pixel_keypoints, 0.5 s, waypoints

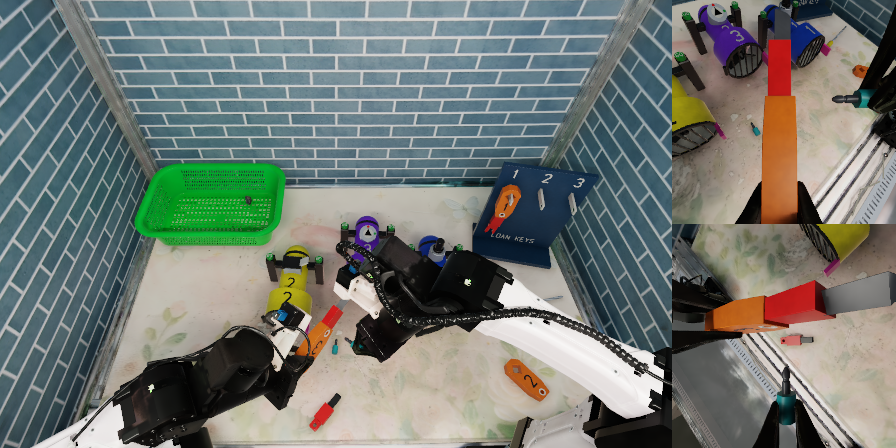R 42 200 647, -49 57 66, 65 -27 71, 12. L -56 227 666, 60 2 80, 73 40 -55, 18. Camera 886, 0 -63 -78

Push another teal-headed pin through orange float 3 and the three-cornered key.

R564626498516675505524667492 L422731495480701502471691487
